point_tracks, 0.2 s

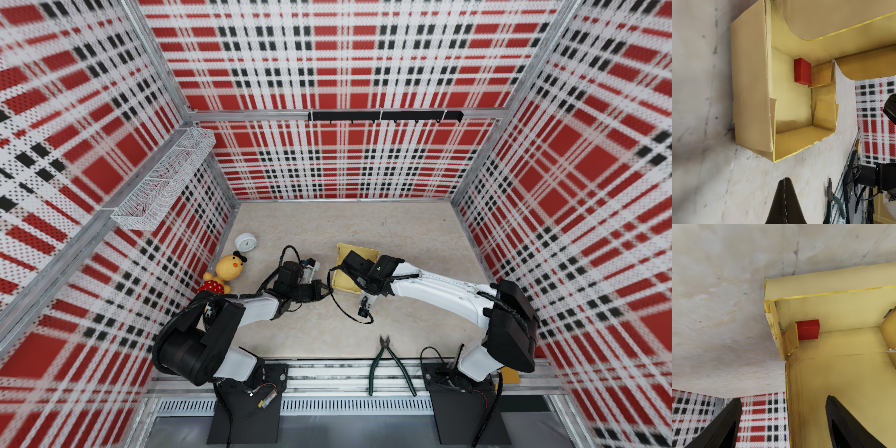R 126 184 733, 15 17 97, -94 -28 19, 64. L -23 241 769, 82 13 56, 56 -38 -73, 0. Camera 799, -1 -64 -77
0: (373.2, 280.7, 0.616)
1: (384.4, 281.5, 0.725)
2: (360.8, 273.5, 0.741)
10: (299.2, 292.5, 0.702)
11: (331.1, 290.3, 0.762)
12: (328.1, 291.2, 0.777)

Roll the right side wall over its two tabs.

0: (372.6, 282.0, 0.634)
1: (384.0, 283.5, 0.741)
2: (361.1, 276.6, 0.759)
10: (298.5, 294.7, 0.707)
11: (330.1, 293.2, 0.767)
12: (327.1, 294.2, 0.781)
